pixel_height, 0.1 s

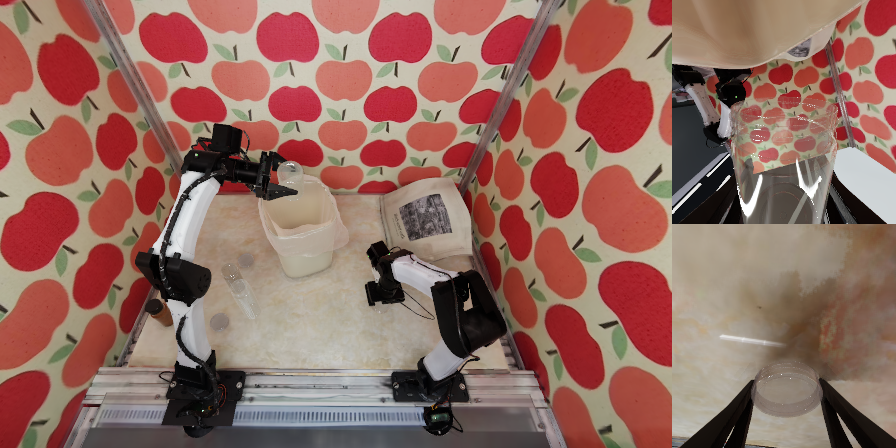R 154 855 384, -4 100 1, 99 3 15, 64. L -104 479 544, 97 24 2, 6 -34 94, 62. Camera 877, 1 77 64, 100 -1 0

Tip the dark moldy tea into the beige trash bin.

R383305013497501495488 L295182391494501499488
